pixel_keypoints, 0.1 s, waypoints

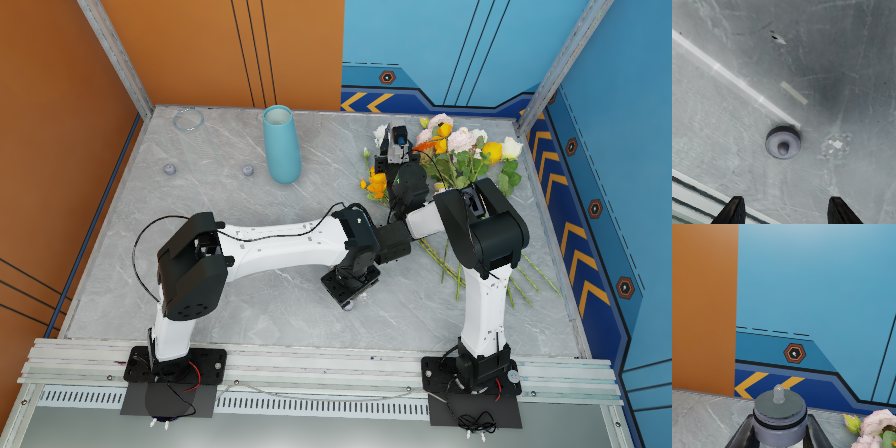R 134 -216 899, -6 -93 37, 99 -8 -6, 25. L 28 146 802, -1 52 85, 79 -52 33, 47. Camera 837, 2 -51 -86

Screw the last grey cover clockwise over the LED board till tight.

R562431501552365499561364501 L516575517526593516500623514
